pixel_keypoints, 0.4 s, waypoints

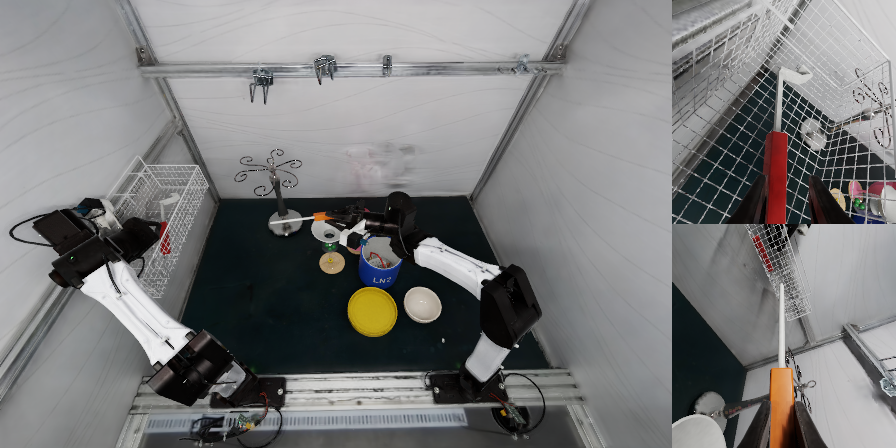R -16 -16 739, -99 -12 9, 6 -87 -49, 18. L -447 14 662, -4 -31 95, 77 -61 -16, 29. Camera 888, 0 -64 -77

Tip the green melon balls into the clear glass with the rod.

R537500503494497497494487509 L282538499325497498310519500
